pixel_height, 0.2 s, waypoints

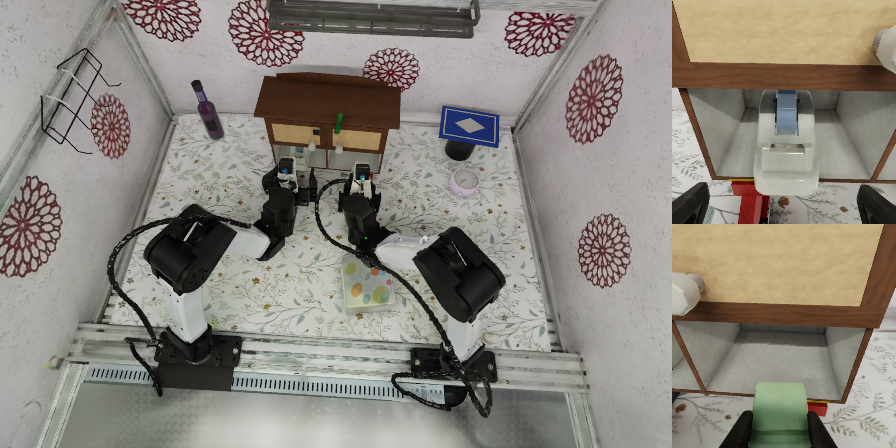R 68 789 543, 1 17 99, 100 2 -2, 32. L -101 803 574, 10 13 99, 99 1 -10, 91. Camera 935, 1 89 46, 100 -1 0

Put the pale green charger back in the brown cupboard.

R353180134496501498487 L294171132500500500501
